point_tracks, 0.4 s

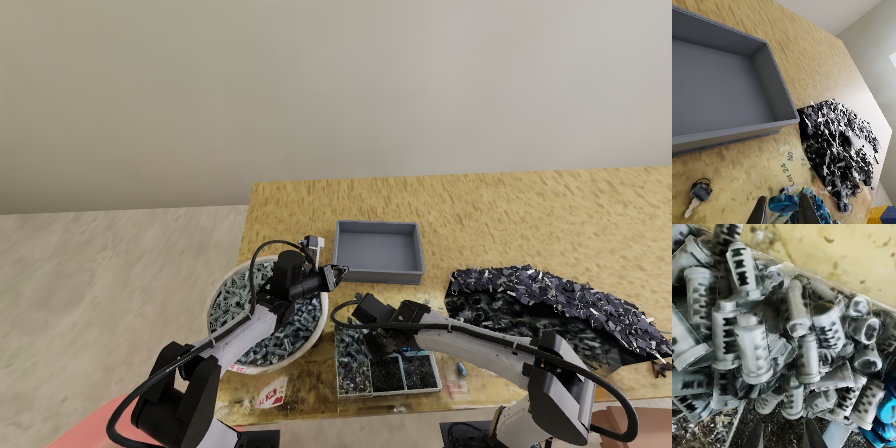R 113 320 787, -8 50 86, 91 -32 27, 21. L 18 126 814, 78 -20 59, 57 -18 -80, 16. Camera 896, -2 -66 -75
0: (389.8, 337.5, 0.684)
1: (372.1, 348.9, 0.781)
2: (385.6, 342.2, 0.793)
10: (305.4, 284.4, 0.742)
11: (346.4, 269.9, 0.799)
12: (338.6, 270.6, 0.828)

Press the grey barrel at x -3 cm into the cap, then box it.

0: (391.2, 339.2, 0.687)
1: (374.3, 349.8, 0.785)
2: (387.5, 343.3, 0.796)
10: (305.2, 284.8, 0.742)
11: (345.8, 270.2, 0.800)
12: (338.7, 270.9, 0.827)
